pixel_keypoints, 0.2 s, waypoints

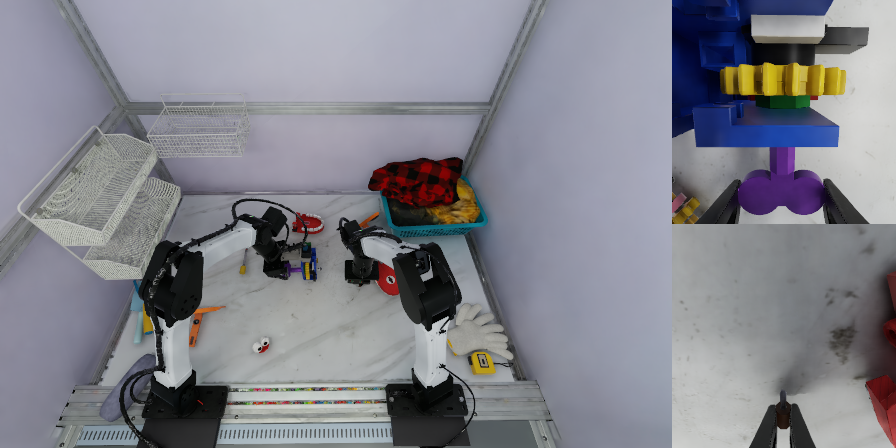R 77 192 942, -1 63 78, 100 2 0, 9. L -163 147 939, 26 59 76, 6 78 -62, 54. Camera 883, 1 -62 -79

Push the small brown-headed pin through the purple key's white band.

R525560507519587508525587508 L434539500449574514450561487
